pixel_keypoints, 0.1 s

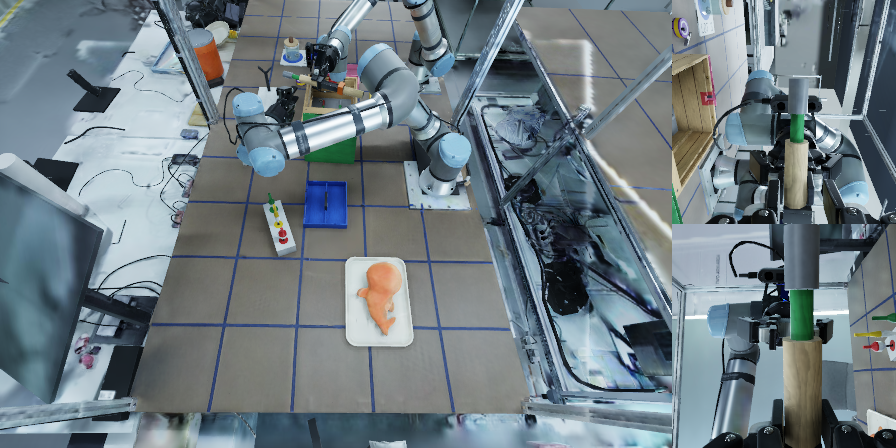R -75 -502 1026, -33 82 -47, -3 48 88, 24. L -142 -442 987, 34 -79 50, 0 -54 -84, 33. Camera 1014, 3 -48 -87

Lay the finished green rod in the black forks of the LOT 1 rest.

R491260500479285510479293490 L444334514459293513459309505
